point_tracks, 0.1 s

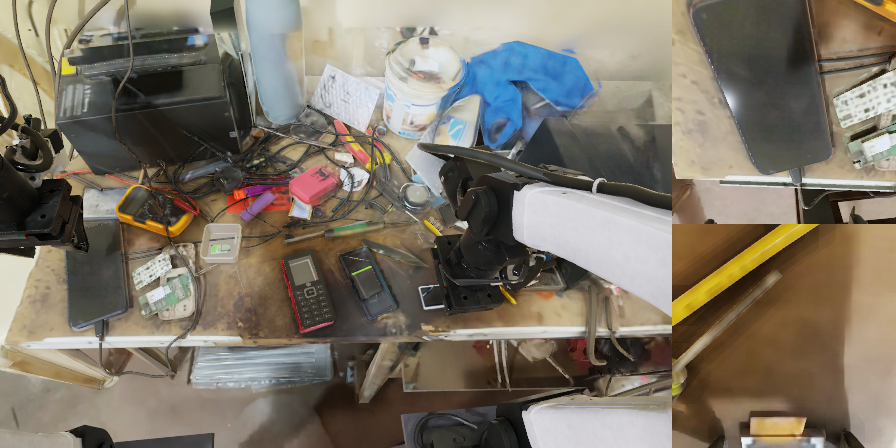R 163 100 603, -5 51 86, 13 86 -50, 48. L -337 27 499, -3 51 86, 100 -6 7, 56. Camera 578, 4 -51 -86
0: (476.4, 256.6, 0.500)
1: (442.6, 271.8, 0.620)
2: (454.9, 315.9, 0.586)
10: (-14.6, 188.0, 0.396)
11: (87.7, 244.6, 0.501)
12: (21.6, 248.9, 0.496)

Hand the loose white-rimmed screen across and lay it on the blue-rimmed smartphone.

0: (476.2, 259.6, 0.503)
1: (442.9, 275.8, 0.621)
2: (454.6, 316.5, 0.590)
10: (-14.7, 188.0, 0.396)
11: (87.9, 244.7, 0.501)
12: (21.5, 249.0, 0.496)
